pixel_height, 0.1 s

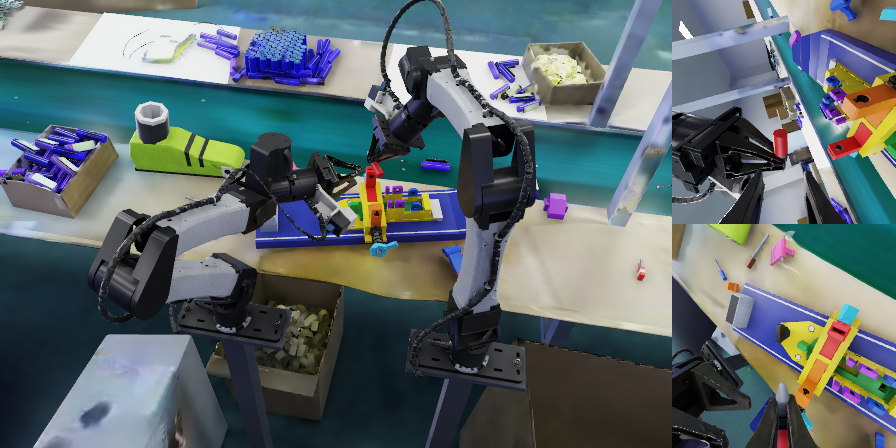R 74 779 875, -53 84 10, 80 45 41, 9. L 33 781 825, 88 21 42, -28 95 11, 34. Camera 970, 0 74 67, 100 0 0

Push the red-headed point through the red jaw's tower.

R374156194501500500491 L353176188500500500501
